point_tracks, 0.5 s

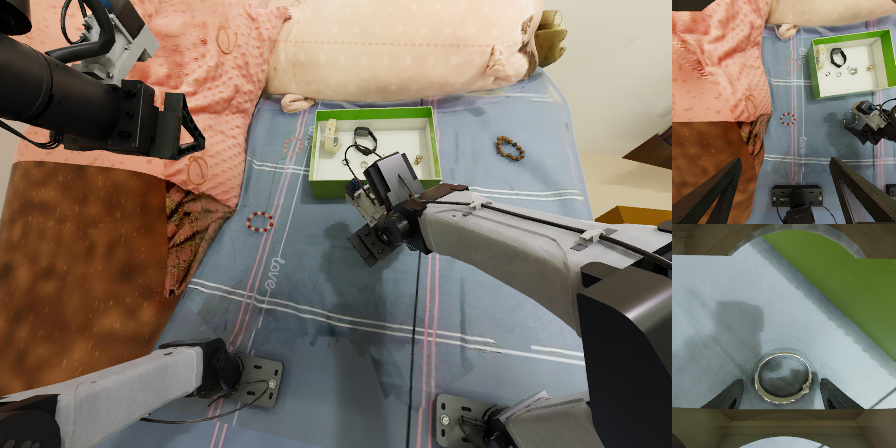R 83 25 586, -15 16 97, 78 -59 22, 84. L -217 -108 357, 16 -1 99, 98 12 -16, 92. Camera 565, -8 -43 -90
0: (396.9, 227.3, 0.469)
1: (356.8, 251.2, 0.574)
2: (394.0, 221.2, 0.597)
10: (56.5, 97.8, 0.239)
11: (204.5, 142.2, 0.348)
12: (126.3, 135.6, 0.366)

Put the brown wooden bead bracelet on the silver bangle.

0: (442.3, 202.0, 0.394)
1: (385.9, 228.5, 0.503)
2: (432.4, 200.3, 0.520)
10: (56.5, 97.7, 0.239)
11: (204.5, 142.2, 0.348)
12: (126.3, 135.6, 0.366)
